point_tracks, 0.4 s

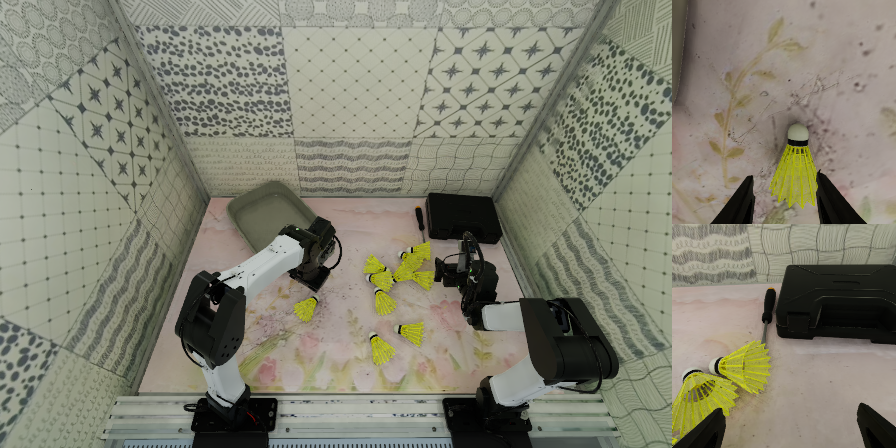R 361 115 931, -2 -45 89, 100 0 2, 91. L -71 168 866, 2 52 85, 85 44 -29, 43. Camera 878, 0 -63 -77
0: (468.0, 285.5, 0.824)
1: (434.3, 261.1, 0.930)
2: (469.8, 260.8, 0.932)
10: (307.3, 265.4, 0.763)
11: (320.4, 287.6, 0.857)
12: (302.5, 276.9, 0.875)

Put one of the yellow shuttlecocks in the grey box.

10: (312.4, 266.3, 0.768)
11: (324.3, 292.6, 0.852)
12: (307.5, 281.4, 0.874)
